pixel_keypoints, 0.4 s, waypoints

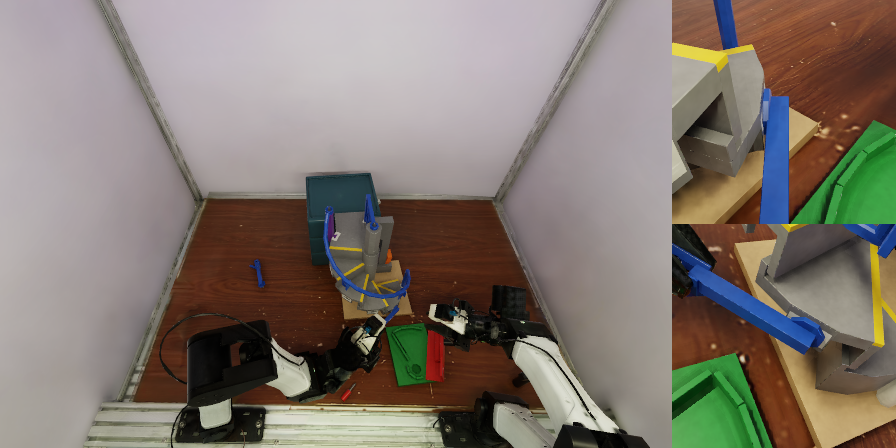R 239 242 791, -75 5 66, 30 -87 40, 25. L 107 274 811, 66 -34 67, 72 55 -42, 14. Camera 874, 0 -64 -77

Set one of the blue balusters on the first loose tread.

R644656500593654502596632498 L514698490549654478541643475
